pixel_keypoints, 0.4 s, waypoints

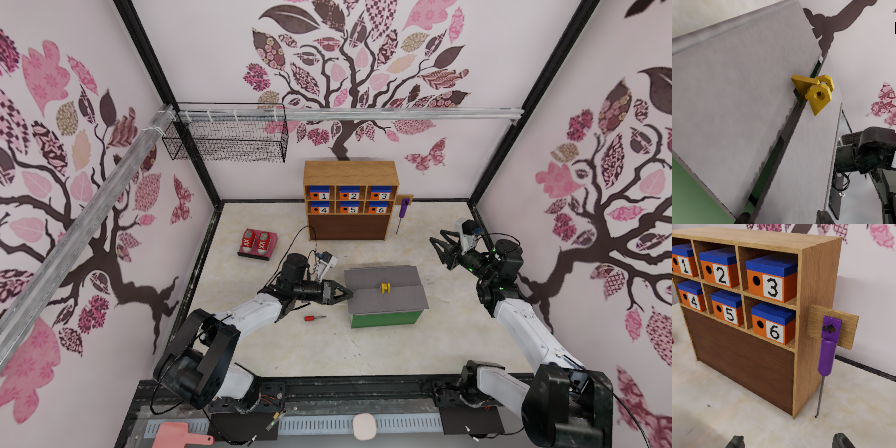R 301 39 795, -58 -53 62, 81 -45 37, 43. L 31 205 801, 93 15 32, 35 -17 -92, 31. Camera 890, 1 -64 -77

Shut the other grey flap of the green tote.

R638556501594528499610511503 L457608505500616513491612520
